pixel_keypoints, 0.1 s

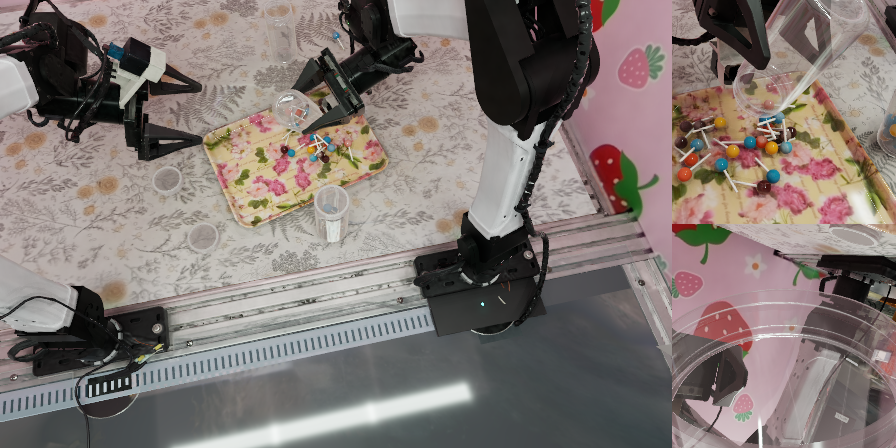R -57 -171 666, -84 54 9, 54 84 2, 54. L -214 -166 641, 93 3 37, 12 92 -37, 94. Camera 710, 1 -36 -93

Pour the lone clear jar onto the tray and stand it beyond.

R503234491429280505453326542 L267318500357385498358287501
